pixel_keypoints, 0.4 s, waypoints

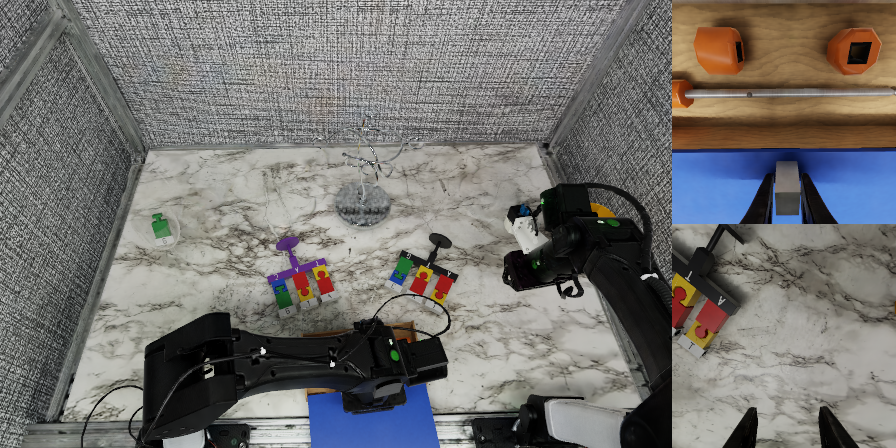R 346 100 782, -5 34 94, 98 -15 11, 42. L 60 315 743, 0 57 82, 99 -10 6, 18. Camera 844, 0 -57 -82

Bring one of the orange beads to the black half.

R715554500665583499697574500 L543716433553745442519746443
